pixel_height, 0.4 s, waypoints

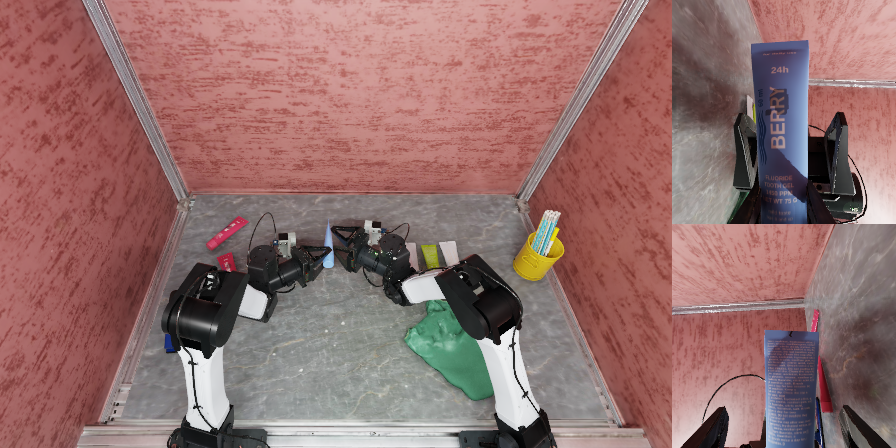R 4 772 580, -82 6 56, 4 100 -6, 74. L -20 771 532, 83 10 55, 7 -99 7, 27. Camera 898, 0 77 64, 100 -1 0

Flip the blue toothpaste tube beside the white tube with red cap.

R333238138504499503501 L329251143506502497473
